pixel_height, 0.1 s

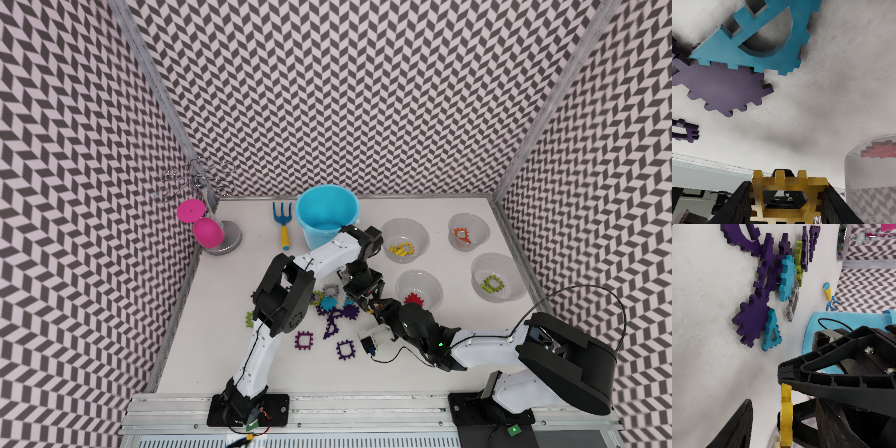R 102 820 345, -59 48 65, -34 -87 35, 45. L 92 822 361, 31 88 -37, 74 2 67, 48. Camera 892, -1 78 63, 100 1 0

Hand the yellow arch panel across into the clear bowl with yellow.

R375308072500500500455 L371303070500500500484
